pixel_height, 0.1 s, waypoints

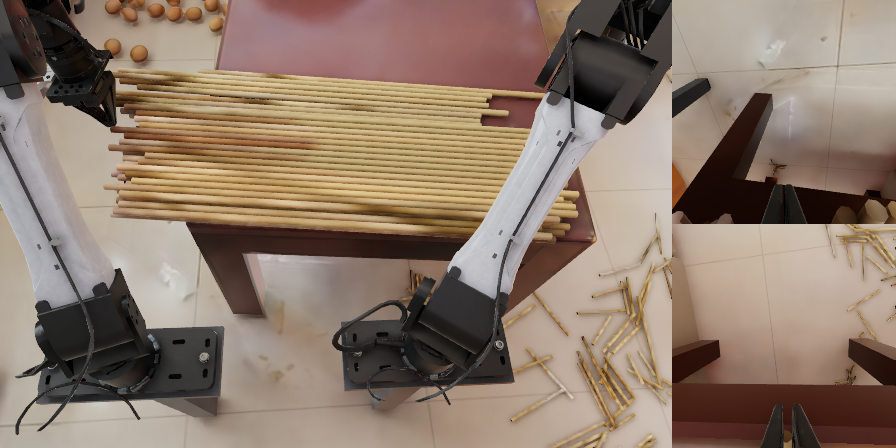R 441 592 559, 29 95 6, -4 8 -100, 8. L -336 601 490, 14 98 -16, 4 16 99, 3. Camera 608, 4 89 46, 100 -4 0

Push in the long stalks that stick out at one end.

R578096016495501497500 L108119007499501500501
